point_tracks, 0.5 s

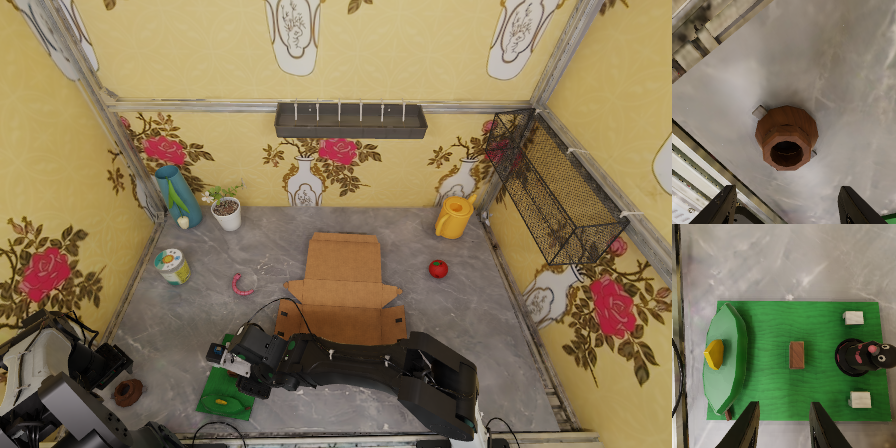R -206 340 722, -59 46 66, 15 -74 65, 31. L -492 353 705, -1 66 75, 54 -62 56, 62. Camera 845, 1 -66 -75
0: (269.3, 365.3, 0.643)
1: (241.3, 386.3, 0.705)
2: (248.9, 362.5, 0.739)
10: (81.7, 365.8, 0.615)
11: (130.3, 367.4, 0.728)
12: (95.4, 401.0, 0.682)

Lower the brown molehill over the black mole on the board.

0: (271.0, 364.2, 0.644)
1: (242.8, 385.8, 0.706)
2: (250.3, 361.6, 0.740)
10: (81.7, 365.8, 0.615)
11: (130.2, 367.5, 0.728)
12: (95.5, 400.9, 0.682)
